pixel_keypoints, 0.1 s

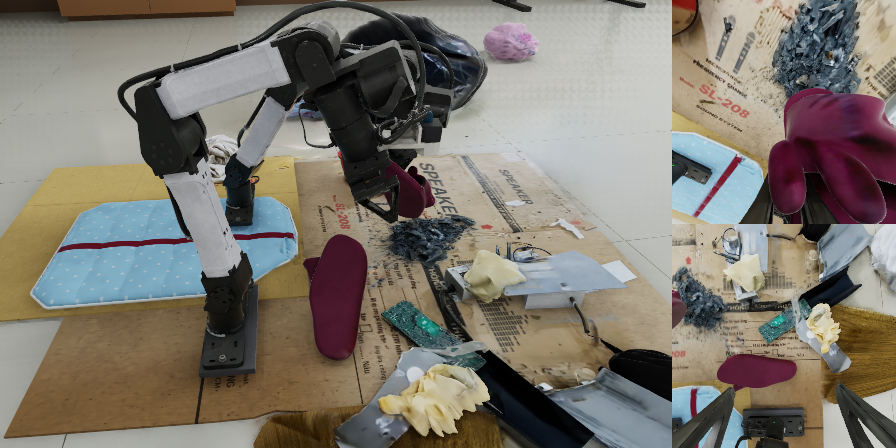R 74 -40 752, 42 73 54, 8 56 -82, 92. L 124 -105 1105, -4 80 60, 67 47 -58, 18. Camera 687, 0 -84 -54

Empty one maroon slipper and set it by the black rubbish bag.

R517363500 L566359509561438500554434489
